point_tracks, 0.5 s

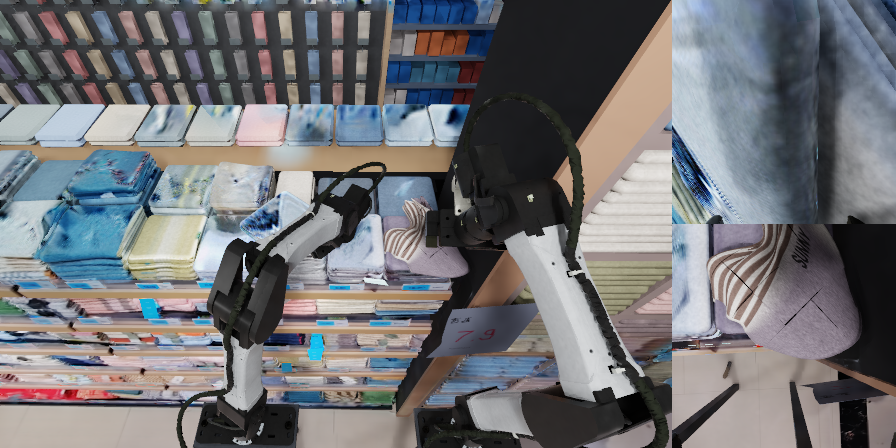R 228 23 654, 3 19 98, 100 3 -4, 93. L -82 32 857, -52 11 85, 48 86 18, 53. Camera 1072, 0 -64 -77
0: (478.0, 224.6, 0.536)
1: (424.8, 235.2, 0.656)
2: (484.1, 237.0, 0.652)
10: (327.0, 232.6, 0.755)
11: (310.7, 249.0, 0.864)
12: (296.2, 224.4, 0.850)

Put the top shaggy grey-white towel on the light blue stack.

0: (478.0, 224.6, 0.536)
1: (424.8, 235.2, 0.656)
2: (484.1, 237.1, 0.652)
10: (321.5, 230.6, 0.762)
11: (306.8, 245.7, 0.872)
12: (291.9, 221.9, 0.857)
